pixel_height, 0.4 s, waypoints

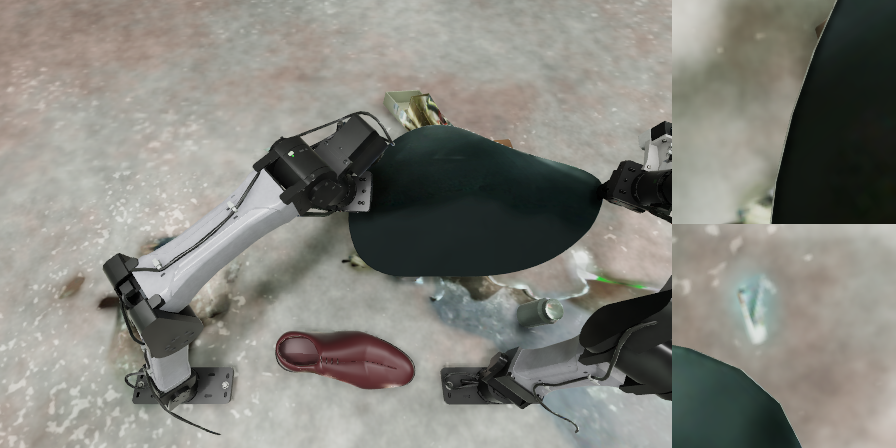R 514 561 339, 0 87 49, 94 17 -30, 10. L 30 563 329, 27 88 40, 96 -21 -17, 10. Camera 815, 0 90 43, 100 0 0

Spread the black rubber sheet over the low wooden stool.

R603188257502496503490 L350189253506501503490
